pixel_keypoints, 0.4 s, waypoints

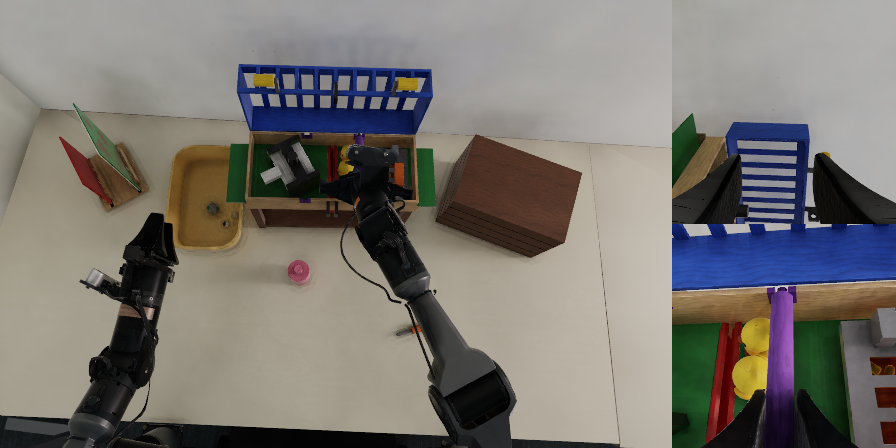R 47 -94 849, -10 -46 88, 99 6 14, 15. L -281 -1 716, 11 -94 32, 4 -32 -95, 37. Camera 1002, 3 -28 -96

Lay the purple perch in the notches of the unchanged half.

R534472510519429508529430505 L308610500320490496333509503
